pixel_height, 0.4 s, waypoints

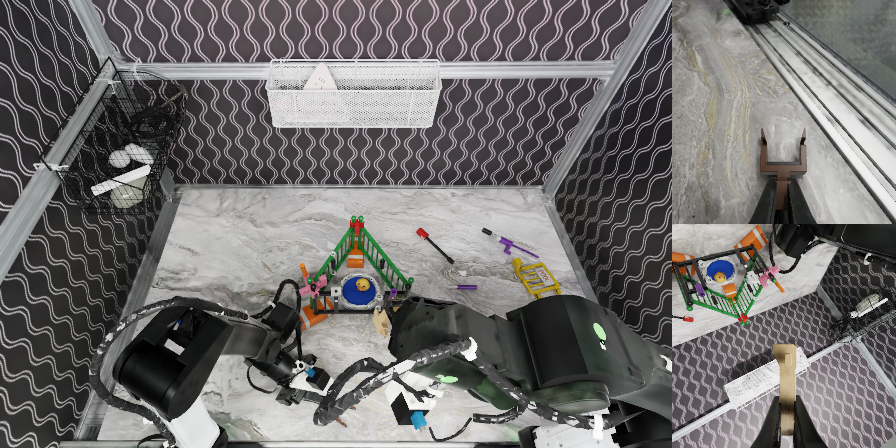R 76 484 249, -43 59 68, -87 -48 -13, 9. L -24 864 236, 76 50 -41, -47 0 -88, 9. Camera 891, -1 78 63, 100 1 0

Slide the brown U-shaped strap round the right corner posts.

R395308407500500500491 L324402074493504502491
